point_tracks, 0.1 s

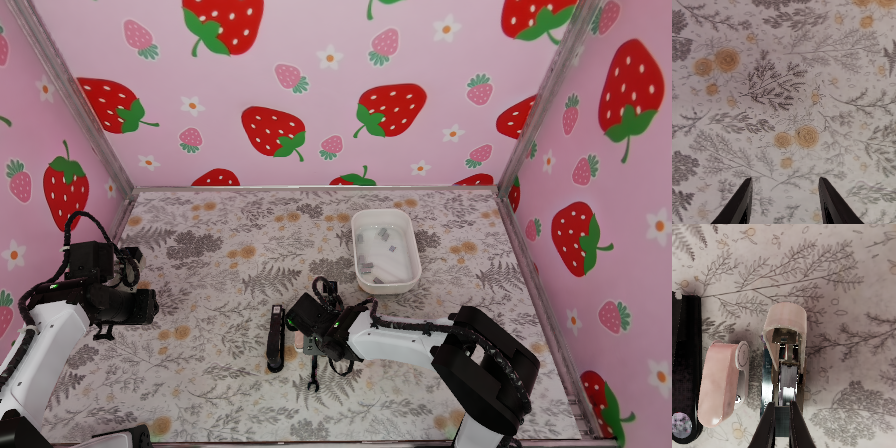R -27 252 877, -15 24 96, 99 6 13, 12. L -405 178 822, 0 27 96, 100 -2 1, 49. Camera 885, 0 -64 -77
0: (331.1, 338.9, 0.762)
1: (316.9, 336.7, 0.875)
2: (330.9, 337.0, 0.879)
10: (111.0, 305.1, 0.706)
11: (159.1, 308.9, 0.822)
12: (126.0, 309.5, 0.821)

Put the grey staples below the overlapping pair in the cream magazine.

0: (329.9, 340.0, 0.772)
1: (317.3, 337.5, 0.886)
2: (329.9, 337.8, 0.889)
10: (111.1, 305.2, 0.706)
11: (159.4, 309.1, 0.822)
12: (125.9, 309.6, 0.821)
